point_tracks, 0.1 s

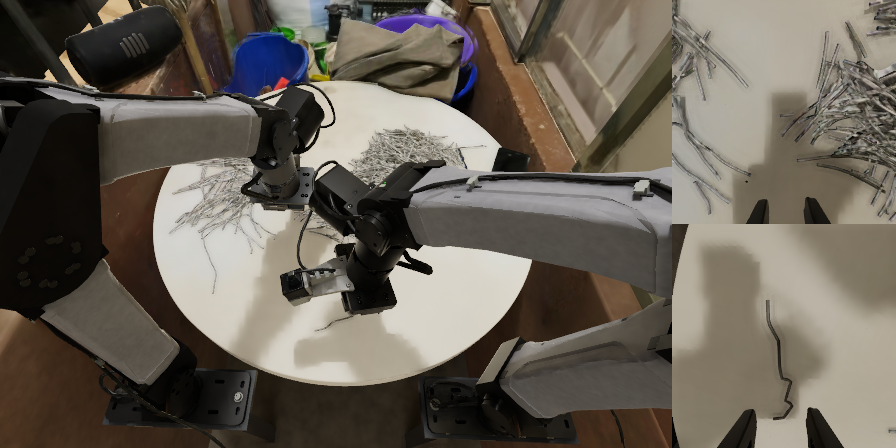R 23 120 537, -19 60 78, -22 -80 56, 32. L -85 -36 638, 1 32 95, 100 3 -2, 23. Camera 578, -2 -58 -81
0: (371.7, 260.8, 0.444)
1: (355.1, 315.8, 0.522)
2: (346.9, 285.3, 0.551)
10: (279.3, 175.4, 0.524)
11: (301.8, 205.0, 0.637)
12: (278.9, 204.4, 0.638)

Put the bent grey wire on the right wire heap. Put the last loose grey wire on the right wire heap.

0: (366.7, 266.3, 0.453)
1: (353.8, 321.6, 0.529)
2: (344.0, 291.5, 0.560)
10: (255.6, 187.5, 0.514)
11: (280.6, 211.6, 0.630)
12: (257.1, 213.7, 0.628)
